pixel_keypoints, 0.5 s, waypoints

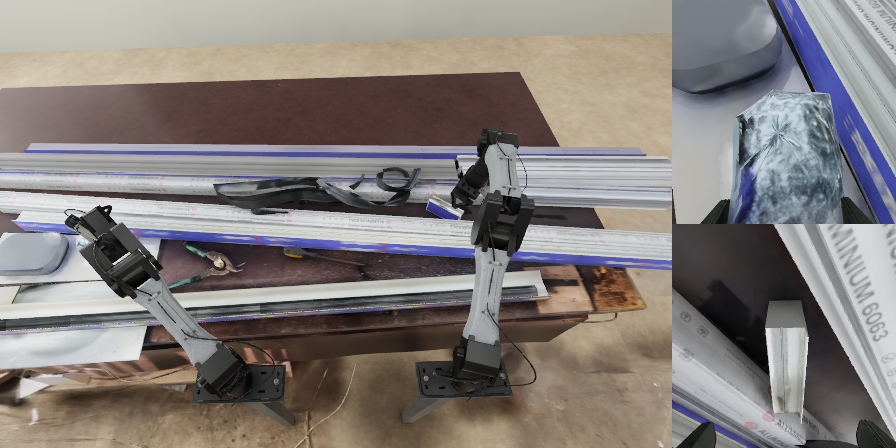R 388 -84 1081, -12 47 88, -61 66 -44, 79. L -723 62 1066, -73 11 67, 35 -79 51, 60. Camera 974, -2 -56 -83

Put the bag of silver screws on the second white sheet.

R643426499630446497618473501 L273524494266516488251543491
